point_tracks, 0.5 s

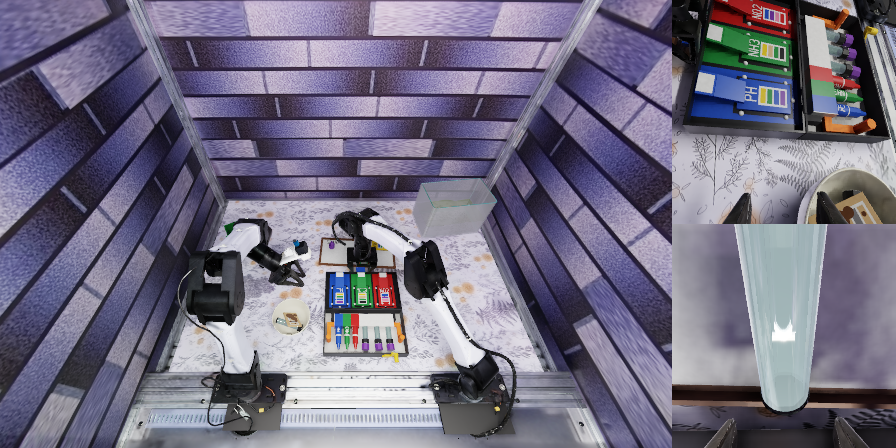R 90 170 992, 1 76 65, 100 0 -1, 55. L -111 172 851, 74 57 36, -2 55 -84, 39. Camera 886, 0 -65 -76
0: (362.5, 247.3, 0.914)
1: (350.5, 270.5, 0.993)
2: (371.1, 270.4, 0.992)
10: (269.1, 258.8, 0.808)
11: (299.5, 285.9, 0.826)
12: (301.9, 272.4, 0.875)

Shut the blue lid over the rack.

0: (362.7, 246.2, 0.909)
1: (350.4, 269.2, 0.989)
2: (371.0, 269.3, 0.988)
10: (269.1, 258.8, 0.808)
11: (299.5, 286.1, 0.825)
12: (301.9, 272.3, 0.876)
